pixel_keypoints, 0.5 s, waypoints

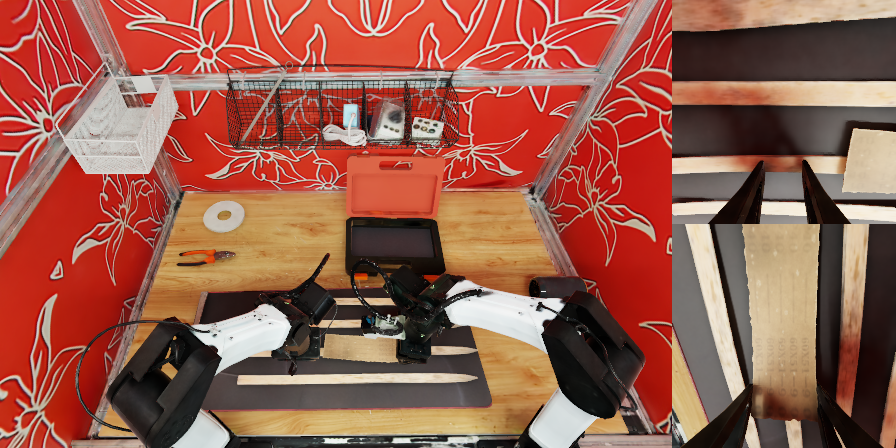R 153 280 858, -17 64 75, 13 -74 66, 58. L -85 292 874, -1 49 87, 100 1 1, 37. Camera 875, -1 -65 -76

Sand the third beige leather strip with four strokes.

R592644480572700487569660475 L459670500477688500449688500
